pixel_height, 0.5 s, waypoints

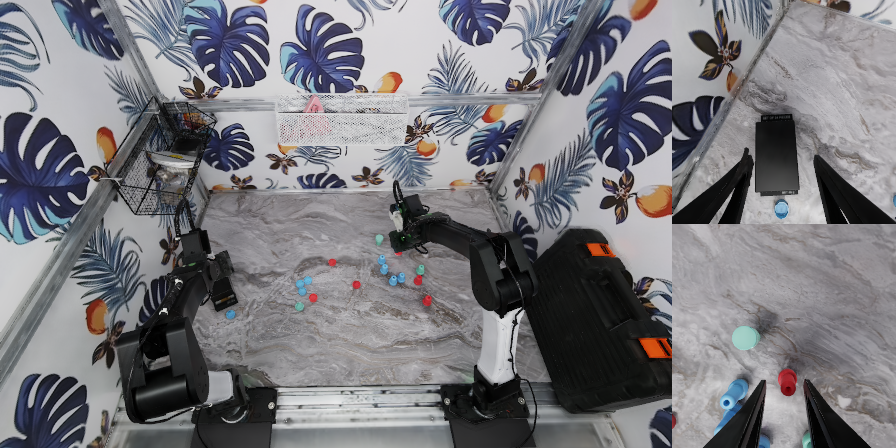R 193 826 588, -14 90 41, 95 1 32, 39. L -369 763 464, -25 78 57, 91 -1 41, 66. Camera 881, -1 77 63, 100 2 0

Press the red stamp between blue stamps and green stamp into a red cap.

R398246037501500500501 L214267118500500500499
